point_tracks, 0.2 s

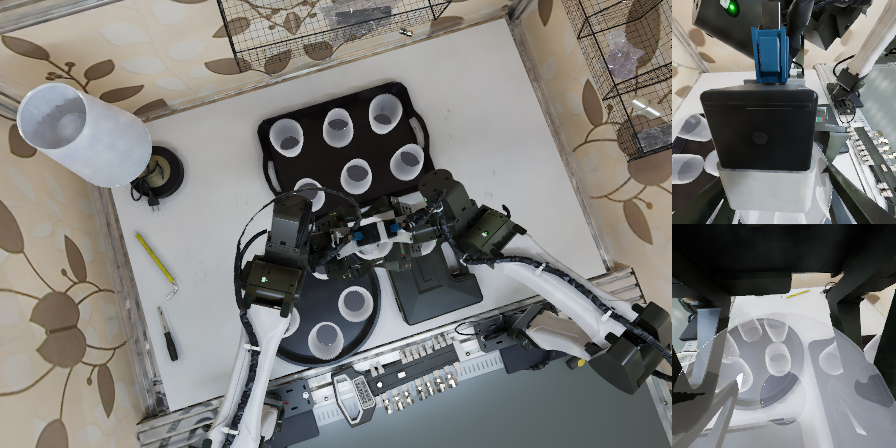R 65 31 770, -86 24 46, -20 -97 14, 94. L 62 27 716, 84 -14 52, 24 96 -12, 76. Camera 974, 0 -11 -99
0: (428.1, 225.1, 0.715)
1: (375.3, 268.7, 0.761)
2: (363.0, 212.0, 0.778)
10: (312.3, 250.7, 0.654)
11: (376.5, 264.8, 0.710)
12: (363.4, 213.7, 0.722)

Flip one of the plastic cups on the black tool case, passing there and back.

0: (431.3, 224.5, 0.710)
1: (378.3, 268.6, 0.758)
2: (365.3, 211.4, 0.773)
10: (312.3, 250.7, 0.654)
11: (373.7, 253.7, 0.712)
12: (366.2, 224.5, 0.719)
